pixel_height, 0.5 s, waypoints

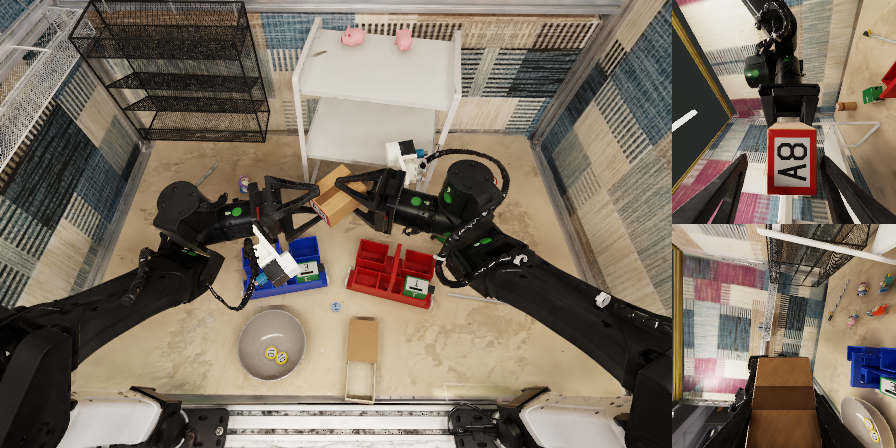R 10 445 330, -94 4 35, 8 99 12, 43. L -39 446 305, 98 -11 17, 8 99 13, 72. Camera 744, -1 86 52, 100 1 0

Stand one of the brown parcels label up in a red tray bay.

R345191299500500500489 L322205294499501500499
